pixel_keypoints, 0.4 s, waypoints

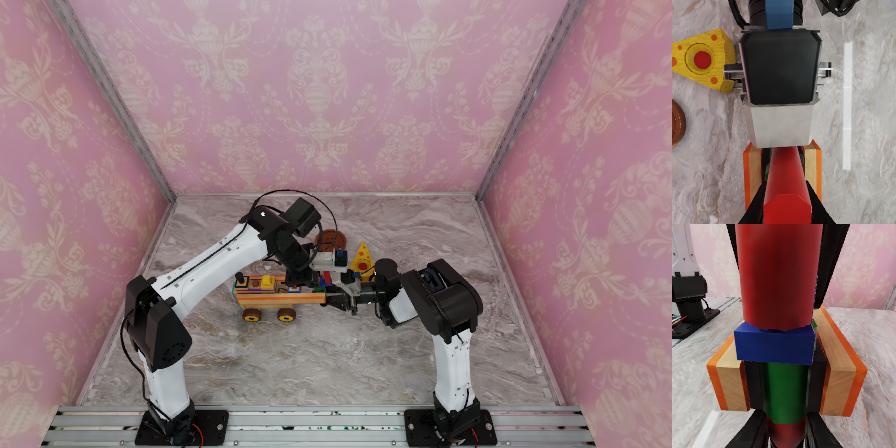R -36 191 861, -100 7 6, -2 -81 59, 26. L -51 141 794, 38 59 71, -1 77 -63, 22. Camera 872, -1 -64 -77

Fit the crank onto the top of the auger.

R532609515489622524489604518 L457547496480593499481577491
